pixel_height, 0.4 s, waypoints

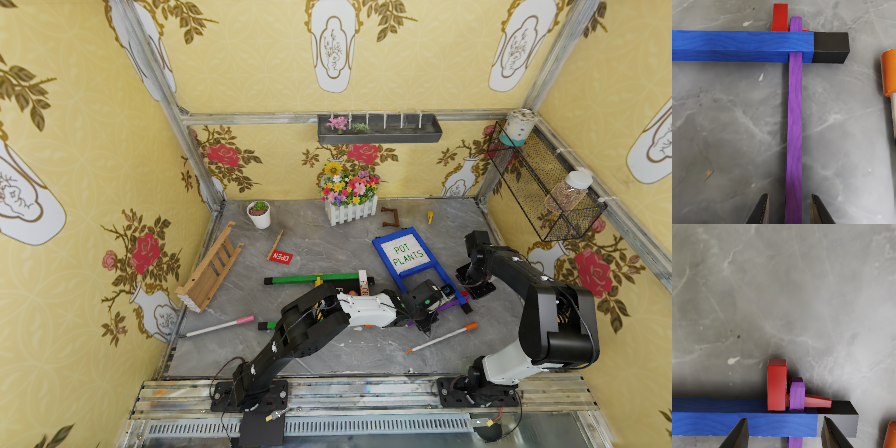R 420 825 425, 19 97 13, 39 5 -92, 42. L 281 839 363, 61 72 31, 39 6 -92, 25. Camera 889, -1 76 65, 100 1 0

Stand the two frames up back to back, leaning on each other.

R471286083501500499501 L412299091493477502501
